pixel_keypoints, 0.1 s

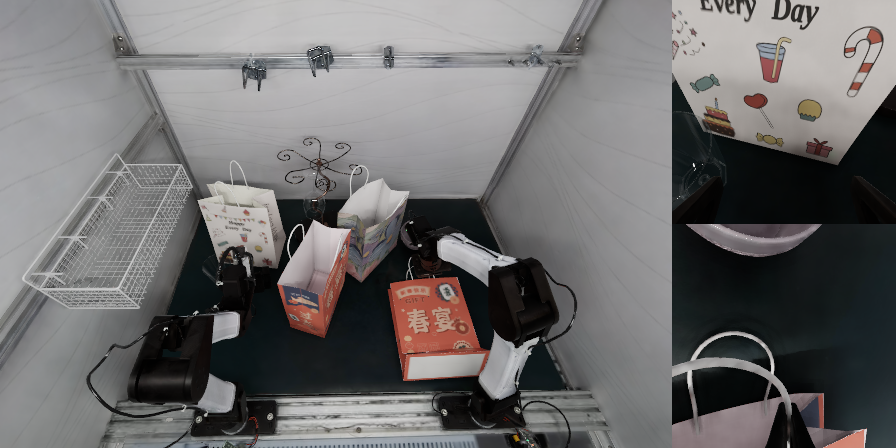R 305 144 952, 32 38 87, 94 -23 -25, 3. L -269 138 930, -12 -39 91, 99 -10 9, 94. Camera 890, 1 -65 -76

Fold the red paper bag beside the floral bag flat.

R592559524591574522595573524 L408601500
